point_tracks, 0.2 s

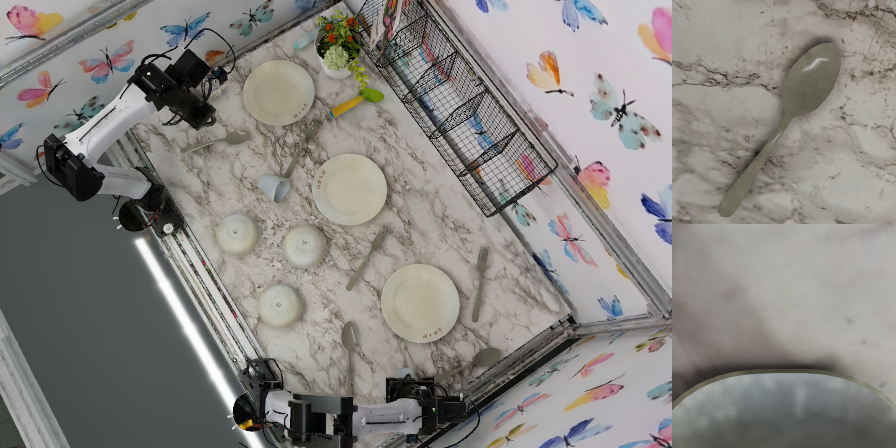R 175 398 1358, -1 -3 100, -100 0 -1, 69. L -326 -272 1357, 17 6 98, 71 68 -17, 42. Camera 1445, 0 -23 -97
0: (413.8, 401.0, 1.239)
1: (424.1, 383.8, 1.359)
2: (388.5, 384.1, 1.358)
10: (183.4, 100.7, 1.240)
11: (213.4, 122.7, 1.352)
12: (196.6, 106.4, 1.363)

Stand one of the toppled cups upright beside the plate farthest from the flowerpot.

0: (416.8, 402.6, 1.197)
1: (426.2, 384.8, 1.317)
2: (391.7, 385.0, 1.317)
10: (183.5, 100.9, 1.240)
11: (213.7, 122.9, 1.352)
12: (196.5, 106.3, 1.363)
